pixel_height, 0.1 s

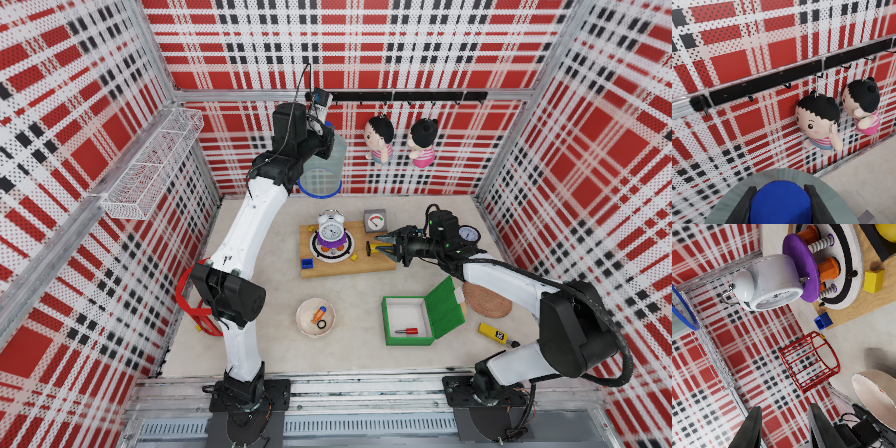R 130 634 482, -87 34 35, 15 87 -46, 31. L -22 366 654, 39 14 91, 90 15 -41, 31. Camera 837, 0 75 66, 100 -1 0

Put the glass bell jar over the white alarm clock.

R380244204500500500501 L321137457496469501488
